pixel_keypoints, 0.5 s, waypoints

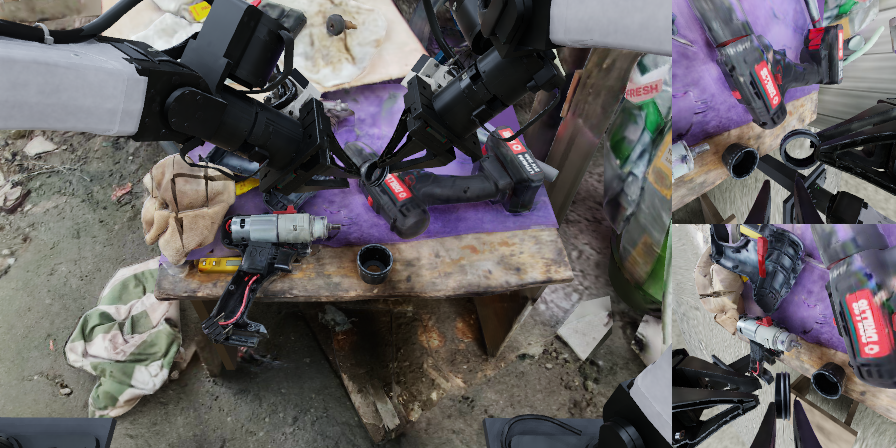R 65 -74 559, -64 47 61, 77 38 51, 11. L 12 -57 553, 74 28 61, 66 -45 -60, 15. Camera 542, 0 -60 -80

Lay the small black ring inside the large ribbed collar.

R598343426540449486556455467 L352430430430436516417441493
